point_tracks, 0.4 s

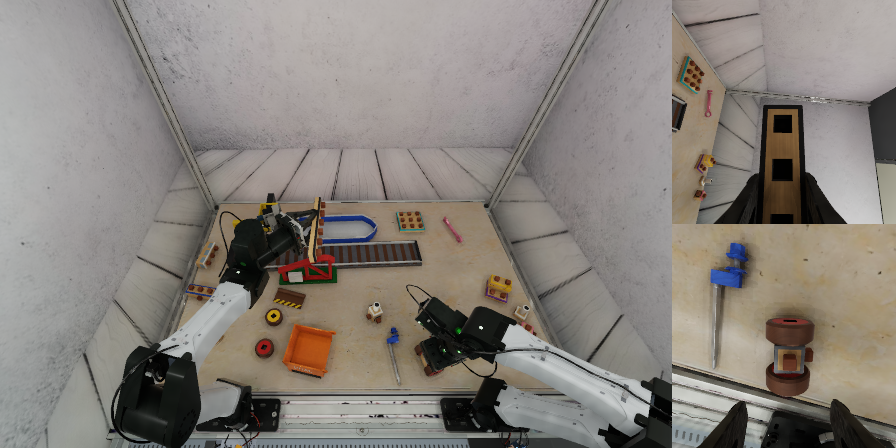R 254 324 741, -3 51 86, 94 -28 20, 57. L -54 -16 742, 72 -53 44, -9 -70 -71, 31. Camera 880, -1 -66 -75
0: (454.6, 345.2, 0.638)
1: (423.4, 358.5, 0.734)
2: (449.9, 347.2, 0.749)
10: (275.9, 244.4, 0.690)
11: (313.2, 210.1, 0.724)
12: (316.0, 224.7, 0.761)

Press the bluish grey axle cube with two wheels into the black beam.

0: (459.5, 350.3, 0.638)
1: (425.1, 358.5, 0.737)
2: (452.3, 349.1, 0.752)
10: (275.9, 244.4, 0.690)
11: (314.0, 214.8, 0.735)
12: (315.1, 220.4, 0.750)
